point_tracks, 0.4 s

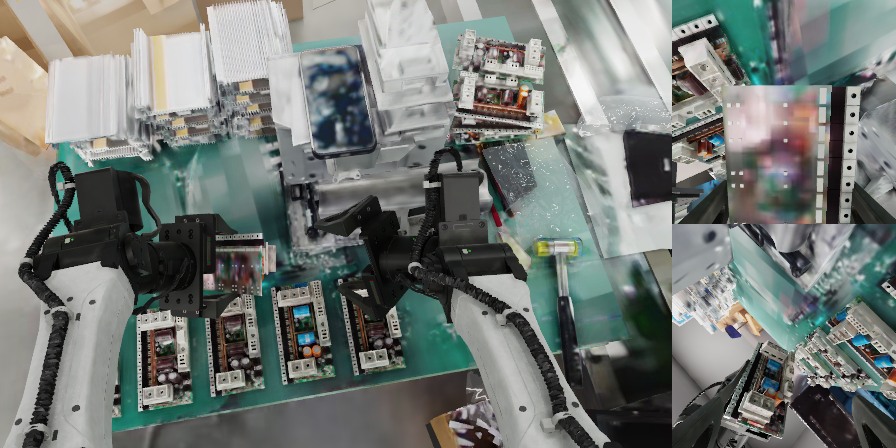R 0 42 701, -78 0 63, 31 87 38, 93. L -142 53 711, 49 4 87, -1 -100 5, 77. Camera 802, 0 -41 -91
0: (416.4, 260.5, 0.626)
1: (322.1, 218.0, 0.680)
2: (348.8, 292.5, 0.723)
10: (157.4, 267.2, 0.607)
11: (228.1, 227.3, 0.714)
12: (228.1, 301.6, 0.709)

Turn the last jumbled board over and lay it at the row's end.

0: (397.0, 258.2, 0.648)
1: (302.6, 212.0, 0.684)
2: (316.2, 292.8, 0.720)
10: (155.0, 284.6, 0.571)
11: (244.4, 229.2, 0.648)
12: (248.7, 290.3, 0.663)
